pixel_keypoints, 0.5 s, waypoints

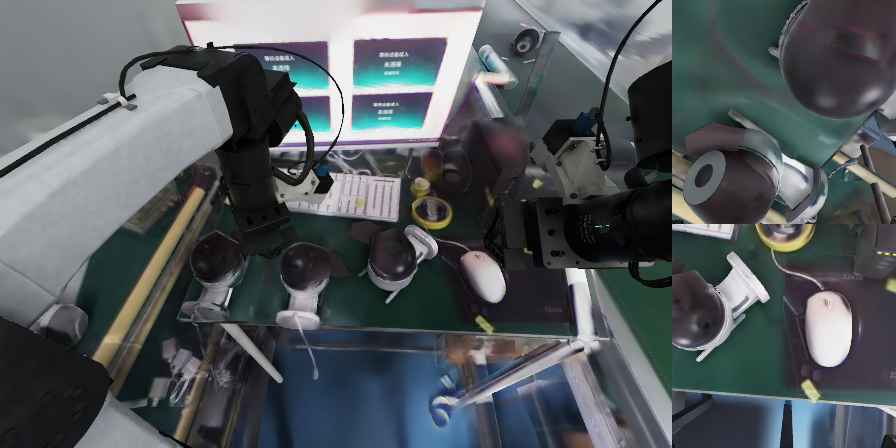R 233 21 352, -2 15 99, 100 -2 3, 92. L -117 9 463, -9 54 84, 46 77 -45, 91. Camera 553, -3 -62 -79

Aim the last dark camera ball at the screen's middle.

R882419376706476432817483401 L448457566465576526456489560
